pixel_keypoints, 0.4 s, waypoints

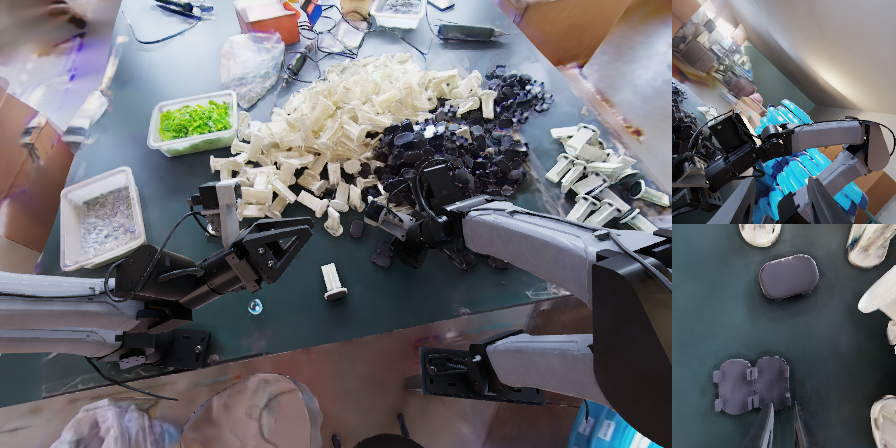R 132 48 656, -30 24 92, 50 -79 36, 17. L -45 7 403, 87 -46 -15, 1 32 -95, 39. Camera 628, -5 -49 -87

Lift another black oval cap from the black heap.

R588512517555539515560523512 L395566500465519506469498495
